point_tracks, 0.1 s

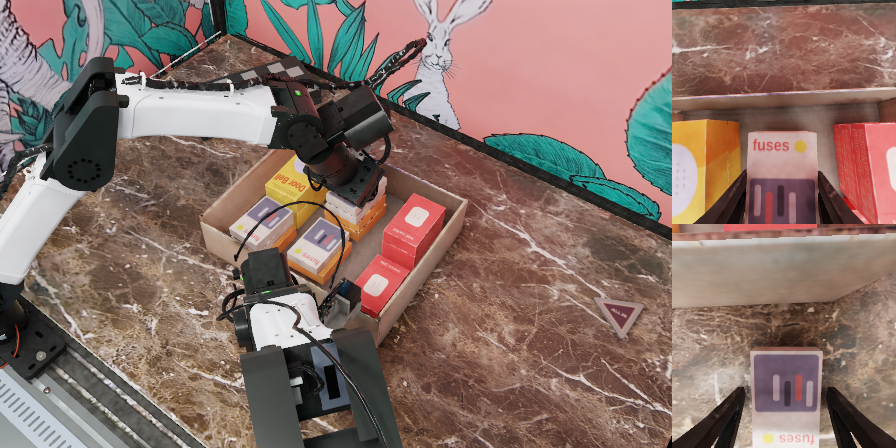R -25 199 871, 22 40 89, 80 45 -40, 75. L 33 -61 1007, 32 23 92, 79 48 -39, 57. Camera 813, 0 -65 -76
0: (293.1, 349.4, 0.764)
1: (290.9, 350.8, 0.890)
2: (345.4, 387.9, 0.852)
10: (332.4, 161.3, 0.896)
11: (376.6, 196.4, 0.992)
12: (337.9, 174.6, 1.022)

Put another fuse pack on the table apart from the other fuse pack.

0: (292.7, 346.1, 0.757)
1: (290.6, 347.9, 0.883)
2: (345.2, 385.1, 0.846)
10: (320.5, 150.6, 0.873)
11: (365.1, 186.6, 0.970)
12: (329.4, 166.5, 0.997)
